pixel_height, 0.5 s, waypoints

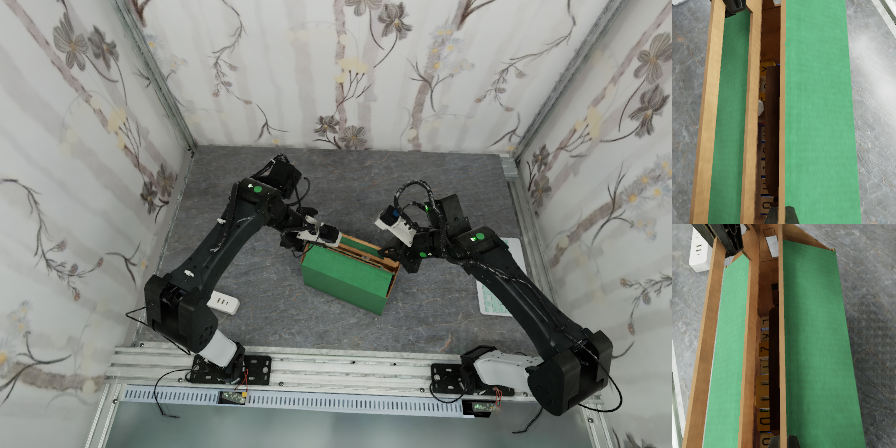R 113 754 363, -73 66 18, 40 20 89, 3. L -32 750 382, 64 76 -9, -39 23 -89, 3. Camera 974, 0 86 50, 100 0 0

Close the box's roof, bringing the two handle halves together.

R381257201498499502497 L323247197497499501497
